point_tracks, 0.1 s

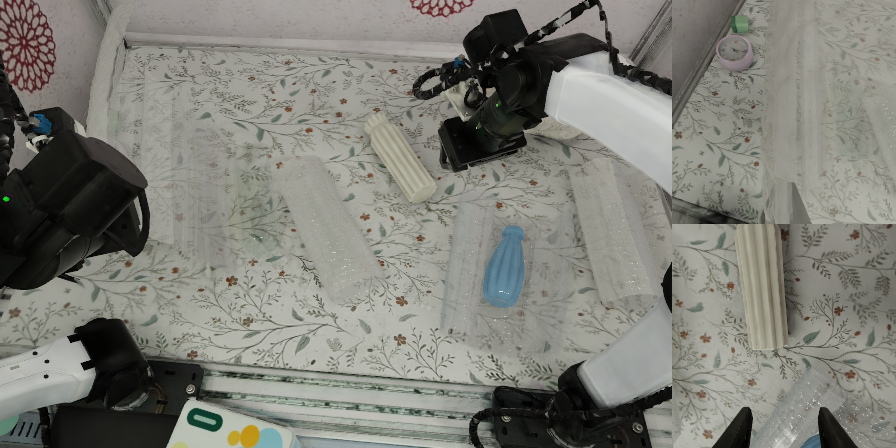R 189 -101 693, -12 23 97, 94 -28 19, 45. L -264 -14 537, -12 -20 97, 97 -21 7, 5. Camera 692, 0 -52 -85
0: (497.0, 122.0, 0.577)
1: (441.2, 162.8, 0.687)
2: (479.3, 151.9, 0.699)
10: (63.6, 233.9, 0.420)
11: (121.7, 209.5, 0.538)
12: (100.5, 213.9, 0.536)

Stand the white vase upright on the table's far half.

0: (475.7, 104.0, 0.596)
1: (425.1, 146.4, 0.706)
2: (462.4, 134.9, 0.718)
10: (63.7, 233.8, 0.420)
11: (119.8, 209.8, 0.538)
12: (102.6, 213.3, 0.536)
